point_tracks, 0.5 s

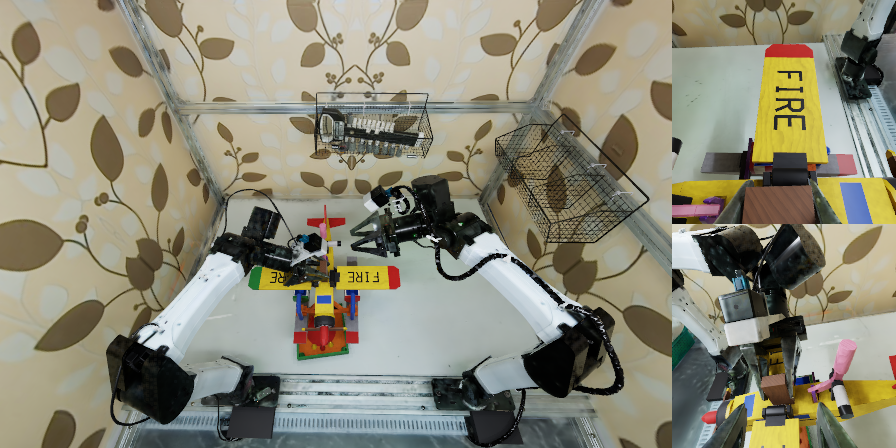R 46 34 627, -96 21 19, 2 -61 79, 44. L -29 115 682, 88 31 36, -2 78 -62, 32. Camera 871, -2 -64 -77
0: (409.3, 227.7, 0.604)
1: (356.5, 248.3, 0.602)
2: (355.6, 230.0, 0.652)
10: (277.7, 257.6, 0.639)
11: (323.7, 280.0, 0.666)
12: (324.7, 261.1, 0.698)

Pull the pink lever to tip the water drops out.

0: (409.3, 227.7, 0.604)
1: (356.6, 248.3, 0.602)
2: (355.6, 230.0, 0.652)
10: (272.2, 272.9, 0.625)
11: (319.0, 290.9, 0.661)
12: (319.6, 283.5, 0.674)
